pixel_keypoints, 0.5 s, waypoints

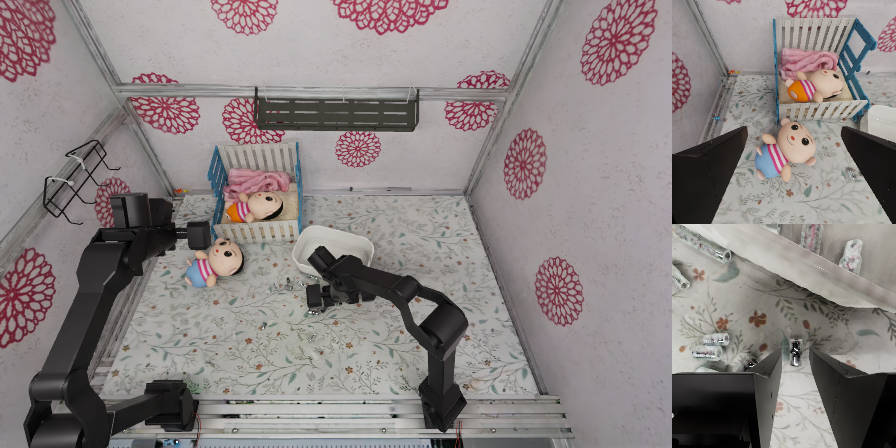R 11 223 928, -3 45 89, 99 -10 8, 25. L -370 12 759, 1 -20 98, 100 -1 -1, 86. Camera 881, 0 -63 -77

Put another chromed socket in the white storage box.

R505598508500614509507613506 L319526500369507500326508500
